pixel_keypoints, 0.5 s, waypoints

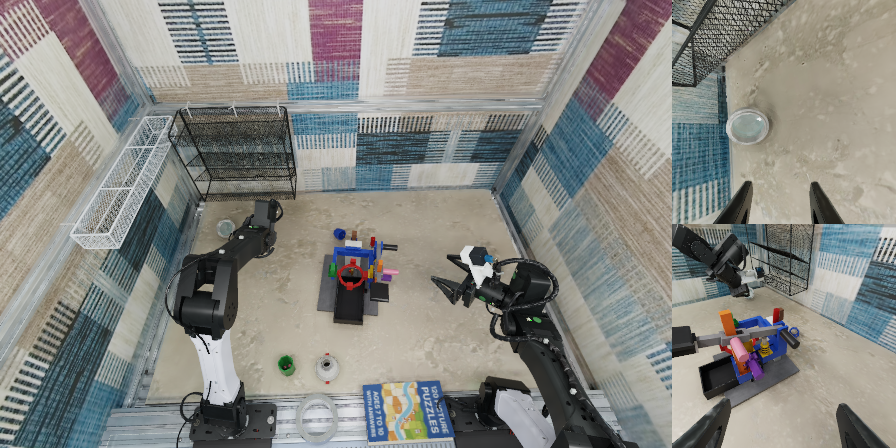R 263 110 786, -74 -36 56, 65 -60 46, 73. L -269 25 1028, -44 -6 90, 77 49 40, 39. Camera 915, -2 -62 -79

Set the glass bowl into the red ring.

R657602500 L413522532403512515389510506
